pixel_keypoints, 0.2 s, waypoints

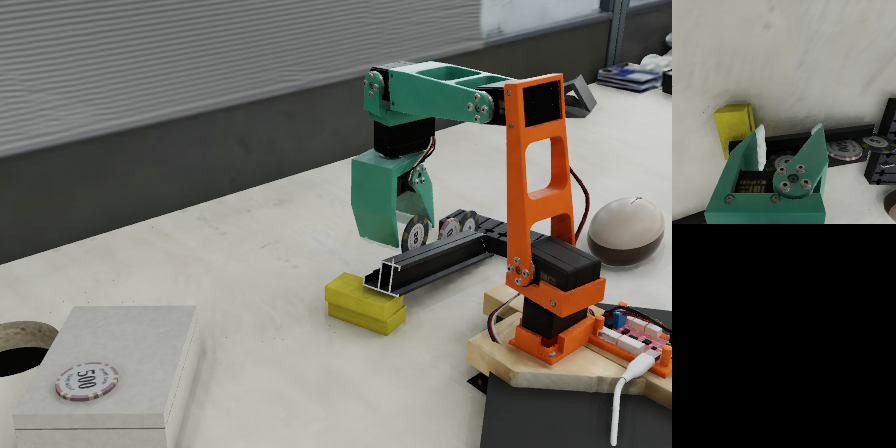R 48 4 691, 2 90 43, 61 -35 71, 37. Camera 352, -1 -91 -42

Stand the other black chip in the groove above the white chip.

R557317501547526523561514484
